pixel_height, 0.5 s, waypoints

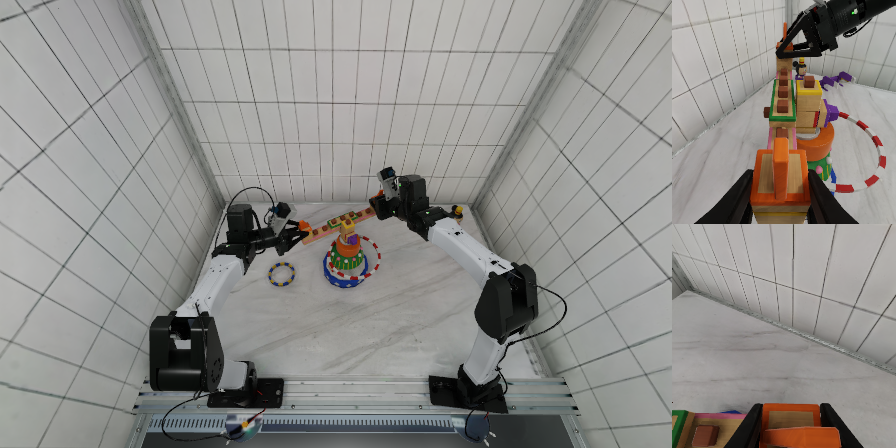R 135 620 632, -43 47 77, 88 4 47, 37. L -96 617 501, 85 26 47, 48 3 -88, 31. Camera 893, 0 76 65, 100 0 0

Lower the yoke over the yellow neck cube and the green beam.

R381204273499500499536 L303230276500500500469
